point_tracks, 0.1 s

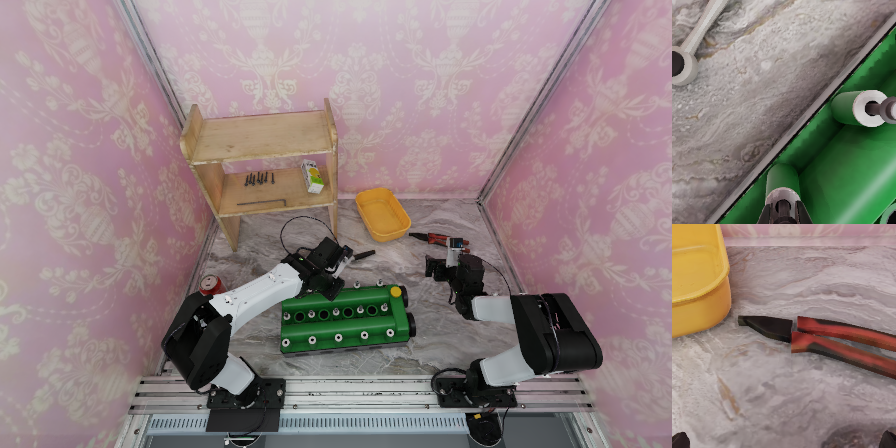R 355 114 934, -3 -42 91, 100 -1 3, 95. L -9 184 841, 28 32 90, 76 50 -41, 12. Camera 885, 0 -63 -77
0: (457.0, 279.2, 0.825)
1: (424.8, 258.1, 0.933)
2: (458.5, 257.7, 0.936)
10: (320.0, 279.1, 0.732)
11: (337.1, 288.0, 0.834)
12: (329.1, 281.8, 0.847)

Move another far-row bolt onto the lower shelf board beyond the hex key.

0: (457.0, 279.2, 0.825)
1: (424.8, 258.1, 0.932)
2: (458.5, 257.6, 0.936)
10: (319.7, 278.6, 0.730)
11: (335.4, 286.6, 0.834)
12: (330.3, 282.7, 0.843)
